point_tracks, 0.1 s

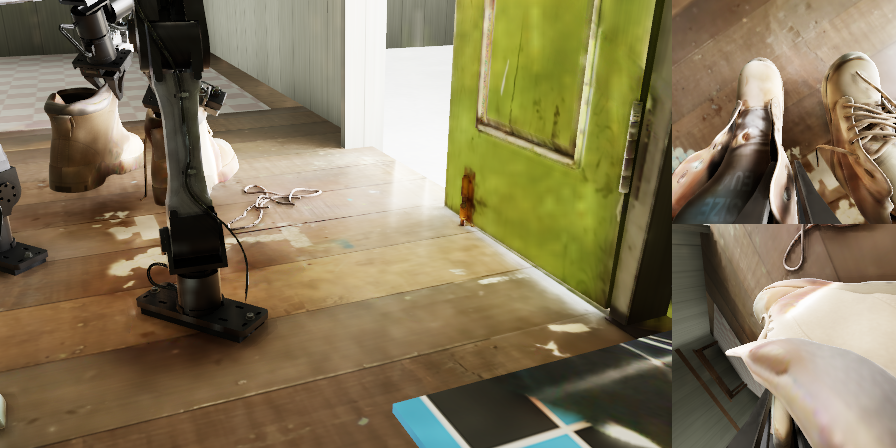R -325 -229 1315, -2 41 91, -22 89 -40, 19. L -462 -272 1348, 2 67 74, 98 12 -13, 18. Camera 493, 0 -93 -38
0: (162.3, 74.5, 1.205)
1: (178.7, 103.3, 1.322)
2: (172.7, 118.9, 1.307)
10: (97.5, 42.4, 1.260)
11: (122.8, 94.1, 1.346)
12: (105.5, 92.3, 1.351)

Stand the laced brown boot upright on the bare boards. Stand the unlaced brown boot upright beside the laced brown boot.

0: (162.3, 74.5, 1.205)
1: (177.3, 107.1, 1.319)
2: (174.1, 115.1, 1.311)
10: (105.2, 43.0, 1.273)
11: (128.5, 91.6, 1.364)
12: (119.6, 91.0, 1.367)
